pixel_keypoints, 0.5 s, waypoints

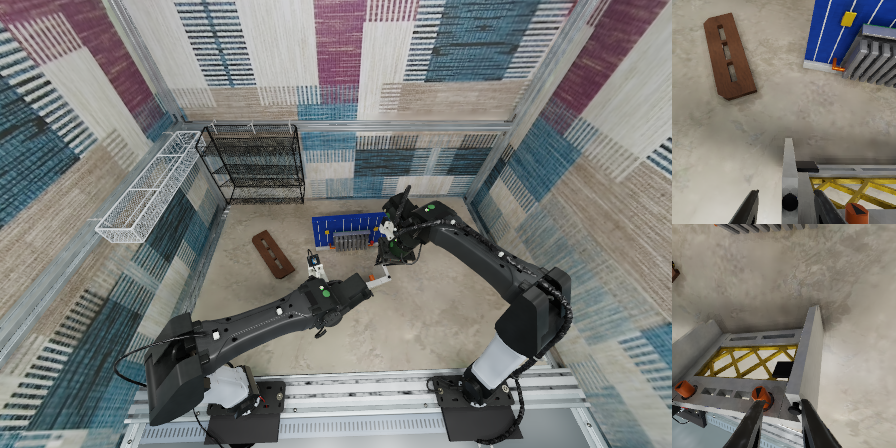R 142 116 711, -31 56 77, 95 11 30, 27. L -50 192 688, -20 0 98, 95 -24 19, 41. Camera 799, -1 -63 -77

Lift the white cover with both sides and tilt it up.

R567530504539558501554561504 L489616502495591503472601502
